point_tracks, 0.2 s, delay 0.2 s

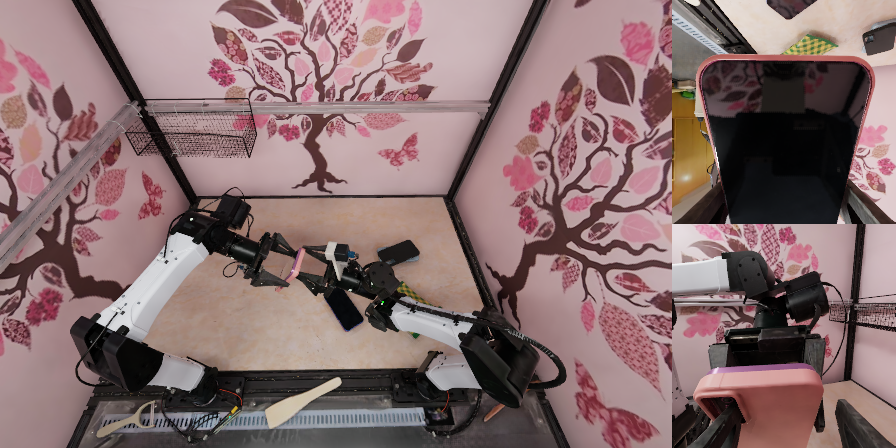R -81 90 652, -93 -35 -5, 25 -74 62, 65. L -116 109 663, 86 43 27, 20 -78 59, 74. Camera 877, 0 -64 -77
0: (349.0, 278.9, 0.658)
1: (296.4, 276.9, 0.626)
2: (308.0, 247.6, 0.679)
10: (241.3, 248.8, 0.630)
11: (294.1, 252.4, 0.690)
12: (282.3, 286.4, 0.635)

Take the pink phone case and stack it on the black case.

0: (345.5, 277.0, 0.651)
1: (292.1, 275.9, 0.617)
2: (303.6, 245.5, 0.668)
10: (243.3, 249.2, 0.632)
11: (293.3, 260.7, 0.679)
12: (286.1, 279.9, 0.647)
